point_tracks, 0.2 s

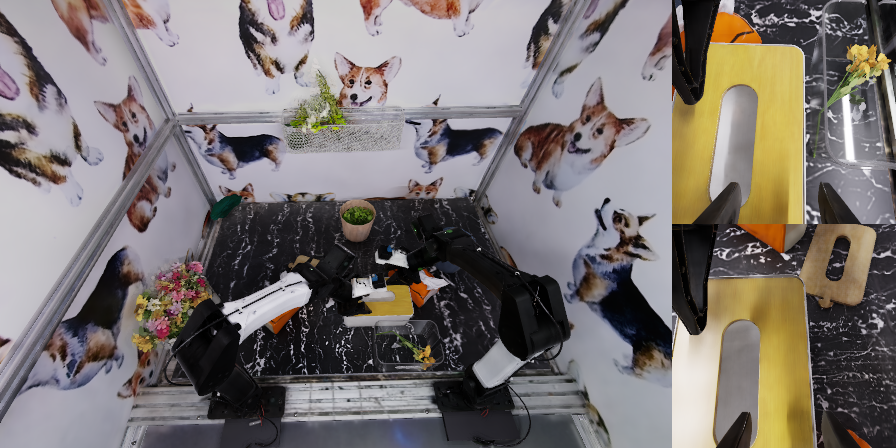R 158 157 850, -66 49 57, 0 -75 66, 42. L 85 223 795, 67 46 58, 4 76 -65, 50. Camera 896, -1 -64 -77
0: (420.7, 259.1, 0.782)
1: (389.2, 285.0, 0.830)
2: (386.8, 267.0, 0.871)
10: (337.7, 288.3, 0.726)
11: (367.3, 314.2, 0.772)
12: (364.7, 290.9, 0.818)

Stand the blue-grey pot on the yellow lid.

0: (436.4, 250.0, 0.754)
1: (402.3, 274.6, 0.812)
2: (401.4, 256.6, 0.851)
10: (321.8, 285.3, 0.702)
11: (354.0, 309.8, 0.753)
12: (350.5, 286.3, 0.798)
